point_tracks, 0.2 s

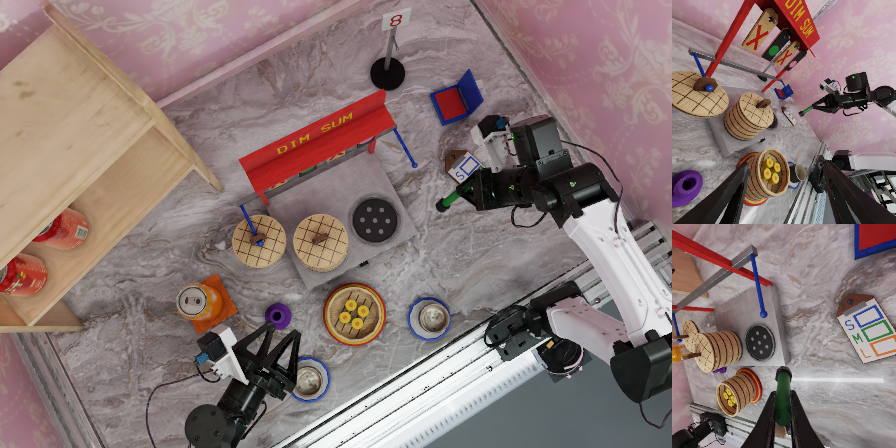R 226 -60 994, -52 0 86, 85 -14 51, 14. L -89 176 914, 48 -81 35, 65 6 -75, 69. Camera 1144, 0 -18 -98
0: (520.9, 185.5, 0.892)
1: (458.8, 190.6, 0.985)
2: (473.1, 188.6, 1.003)
10: (240.1, 403.2, 0.872)
11: (297.3, 340.5, 0.880)
12: (264.7, 328.8, 0.948)

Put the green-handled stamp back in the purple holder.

0: (501.8, 197.7, 0.873)
1: (429.6, 211.5, 0.938)
2: (435.7, 212.7, 0.954)
10: (255.9, 390.0, 0.877)
11: (306.6, 329.3, 0.852)
12: (284.7, 313.2, 0.931)
